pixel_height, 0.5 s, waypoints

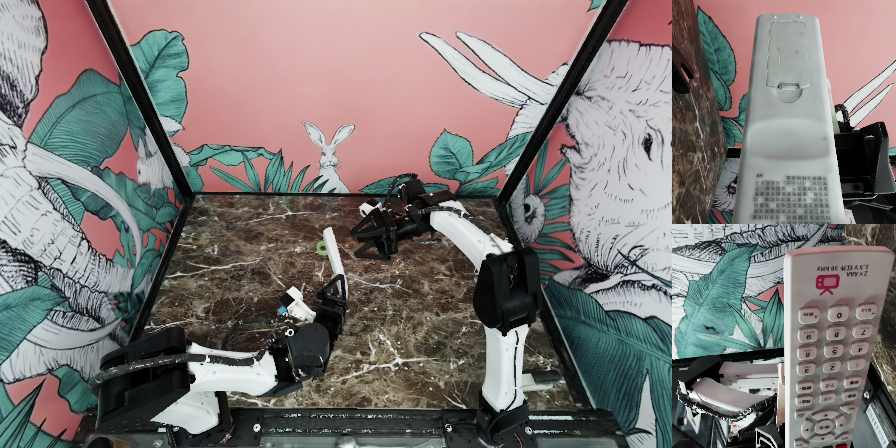R 59 640 474, -95 16 -28, 17 99 -1, 79. L 16 670 376, 30 2 95, -3 -100 3, 48. Camera 889, 1 77 64, 100 -1 0

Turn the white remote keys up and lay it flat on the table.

R358242258501500501501 L336279247505495486485
